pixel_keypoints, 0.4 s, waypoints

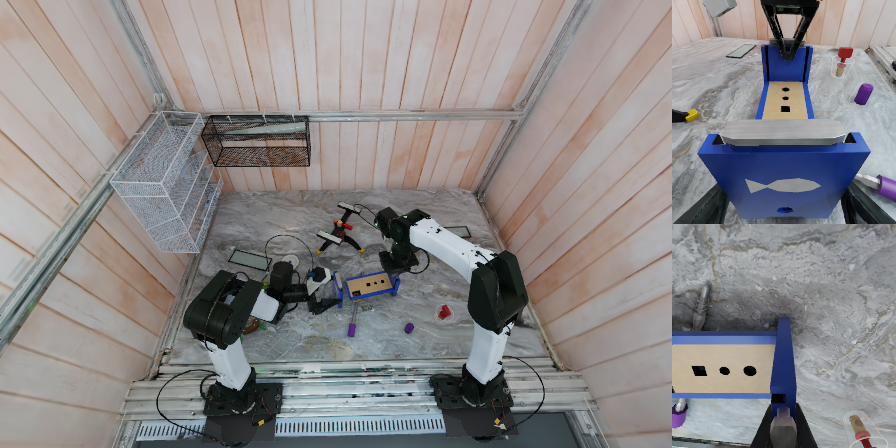R 183 152 883, 1 62 78, 97 -18 13, 12. L -3 205 882, 94 -1 35, 24 73 -63, 78. Camera 880, 0 -63 -78

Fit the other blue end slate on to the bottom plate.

R564541500555573501561572499 L462602498503615501496579490
